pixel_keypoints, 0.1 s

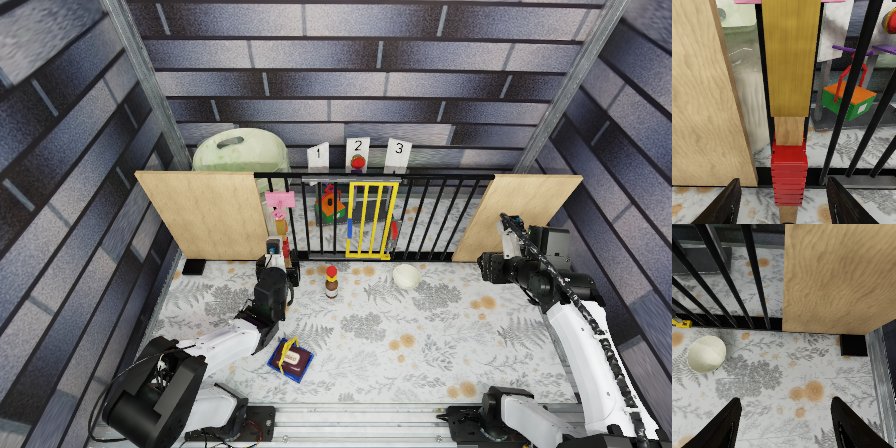R 383 89 783, -2 -8 100, 100 -4 2, 67. L -146 79 867, -3 -63 77, 100 -1 3, 61. Camera 886, 1 -64 -77

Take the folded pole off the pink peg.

R687572500639556500676554500 L442592508461539504434539506
